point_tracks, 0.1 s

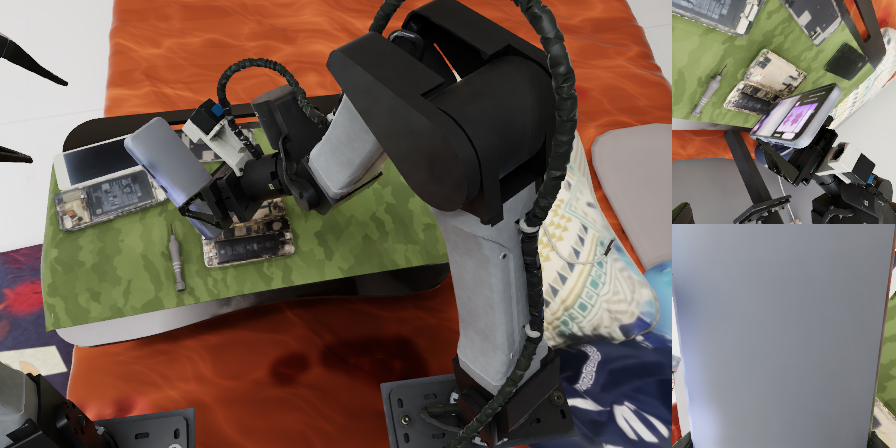R -185 -43 656, -88 15 44, 28 -58 76, 80. L -335 -119 531, 58 23 78, 46 -88 -8, 93. Camera 689, 7 -43 -90
0: (274.3, 176.2, 0.603)
1: (183.9, 213.7, 0.618)
2: (219.6, 175.2, 0.694)
10: (-101.3, 66.3, 0.437)
11: (58.5, 72.5, 0.527)
12: (17.6, 163.5, 0.536)

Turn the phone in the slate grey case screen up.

0: (286.2, 152.4, 0.594)
1: (195.2, 179.4, 0.608)
2: (207.2, 148.0, 0.643)
10: (-43.0, 94.9, 0.499)
11: (91.2, 81.9, 0.576)
12: (73.8, 172.9, 0.568)
